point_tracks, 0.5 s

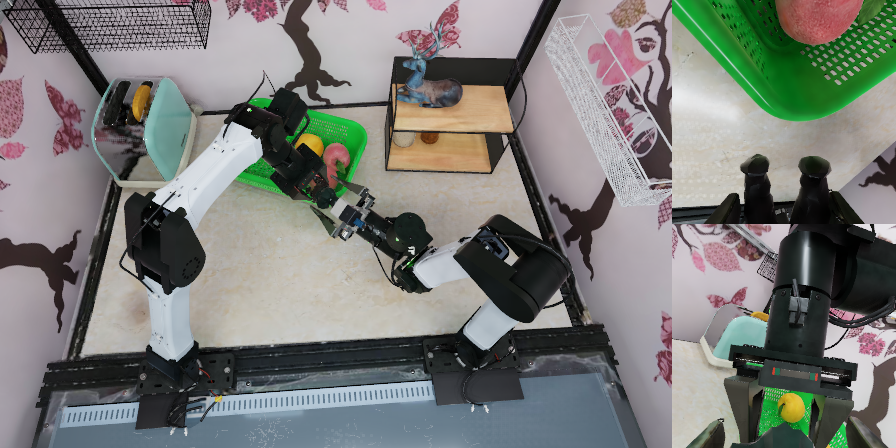R -20 -59 783, -81 -58 10, 56 -82 -12, 72. L -46 -81 857, 44 39 81, 69 -72 -3, 50. Camera 882, -1 -48 -88
0: (375.0, 229.1, 0.772)
1: (313.5, 213.5, 0.789)
2: (339.0, 175.9, 0.778)
10: (285.4, 159.0, 0.760)
11: (326.1, 175.9, 0.856)
12: (304.2, 198.8, 0.858)

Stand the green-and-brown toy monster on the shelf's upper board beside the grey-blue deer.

0: (373.3, 229.7, 0.776)
1: (312.7, 213.6, 0.795)
2: (337.7, 177.3, 0.787)
10: (285.7, 159.4, 0.762)
11: (319.4, 183.6, 0.859)
12: (310.8, 192.6, 0.860)
